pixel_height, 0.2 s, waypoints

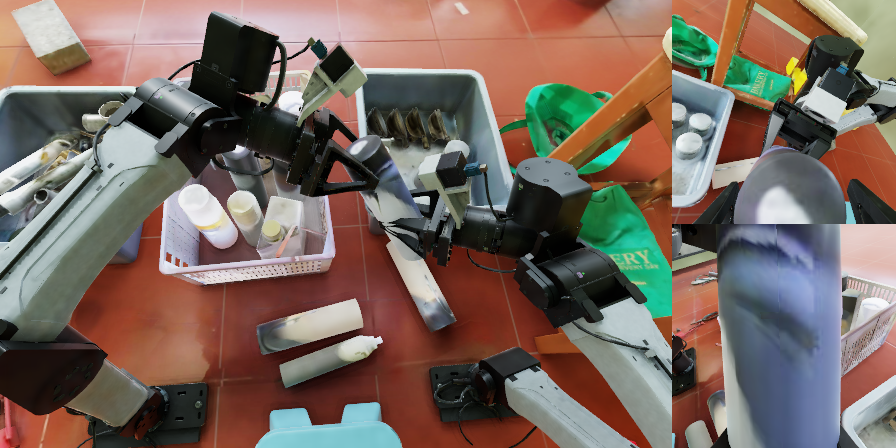R 100 438 208, -89 31 34, 40 17 90, 46. L 51 361 235, 94 28 -18, -1 -53 -85, 80. Camera 717, 4 92 39, 100 -4 0

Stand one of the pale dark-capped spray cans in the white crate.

R393212279500500500455 L375162357504496500496
